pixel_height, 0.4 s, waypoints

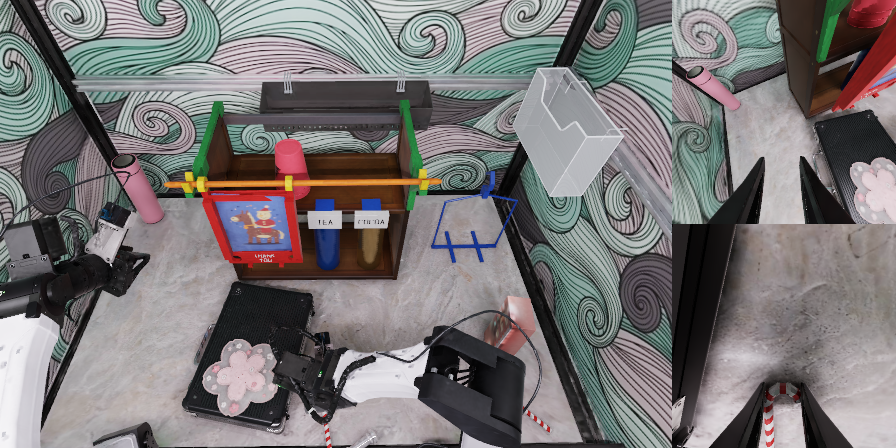R -24 865 268, -4 97 26, 99 0 15, 37. L -380 585 428, 21 61 76, 92 15 -37, 36. Camera 880, -1 76 65, 100 1 0

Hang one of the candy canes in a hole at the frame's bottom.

R330386049499499499463 L200272285521558448499
